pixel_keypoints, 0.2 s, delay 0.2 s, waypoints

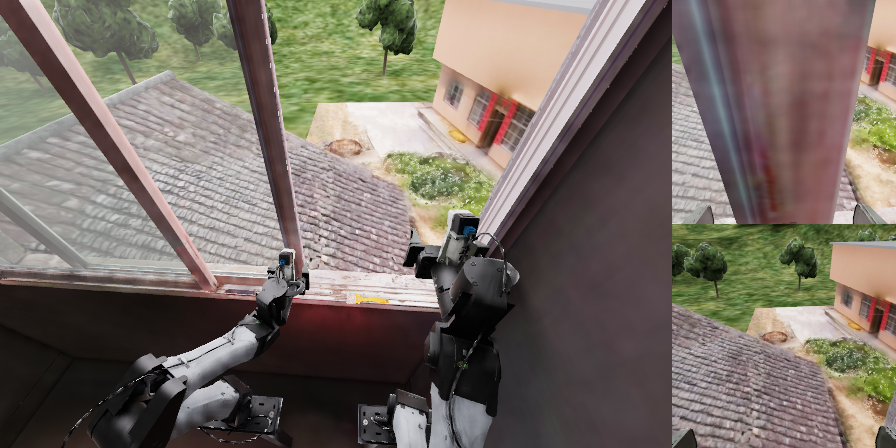R 204 21 511, 8 -68 73, 100 6 -6, 91. L -127 120 774, 13 -61 79, 99 11 -7, 72. Camera 841, 0 -70 -71

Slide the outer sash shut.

R615591502571513502630518503 L460603485483554482454550482
